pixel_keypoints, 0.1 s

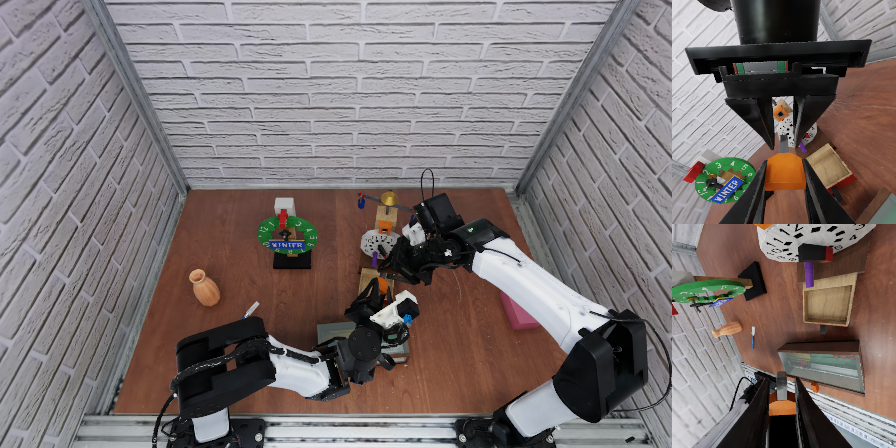R 115 106 794, -59 36 72, 75 56 35, 26. L 96 140 778, 28 -74 61, 74 57 35, 33. Camera 896, 0 -62 -79

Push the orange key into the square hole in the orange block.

R602542473552559477565573475 L531671500551602498537588502
